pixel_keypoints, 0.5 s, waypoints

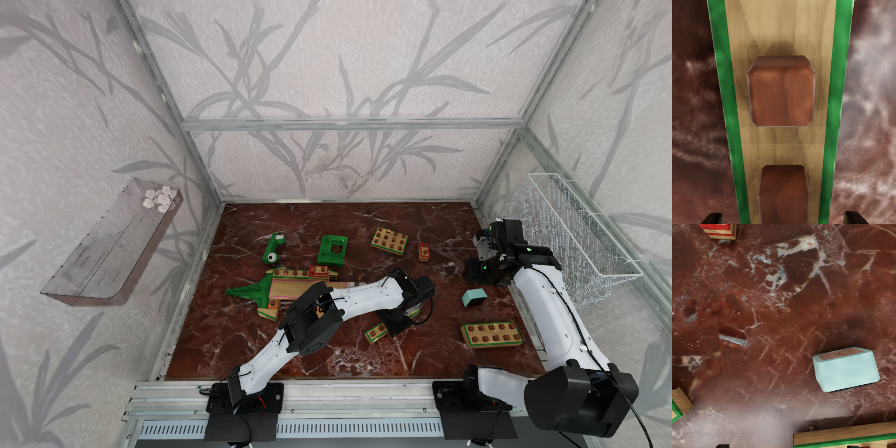R 395 148 780, 4 32 95, 100 6 -6, 52. L 164 313 853, 0 64 77, 49 67 -56, 52. Camera 886, -1 -64 -77

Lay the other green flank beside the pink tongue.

R659567501625577500648579501 L558626500556656514549643488
